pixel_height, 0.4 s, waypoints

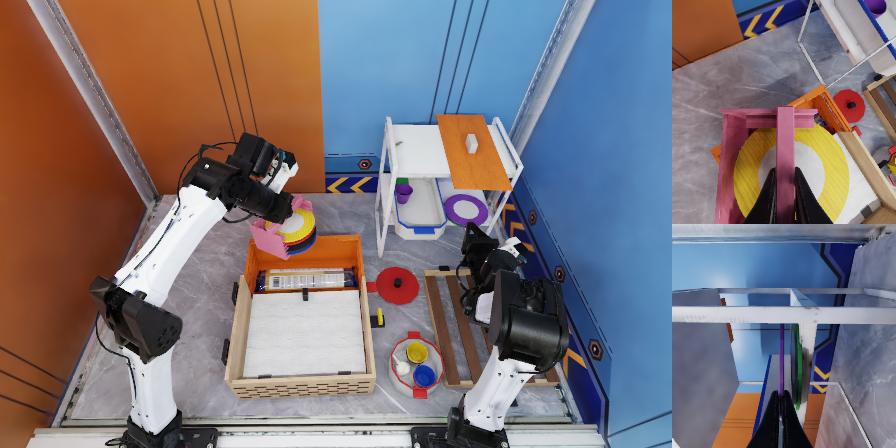R 345 713 604, 2 -2 100, -1 100 2, 3. L -118 600 556, 34 83 45, 87 -10 -49, 14. Camera 891, -1 76 65, 100 1 0

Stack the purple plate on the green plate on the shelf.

R470231168497500501497 L286212291500500500486
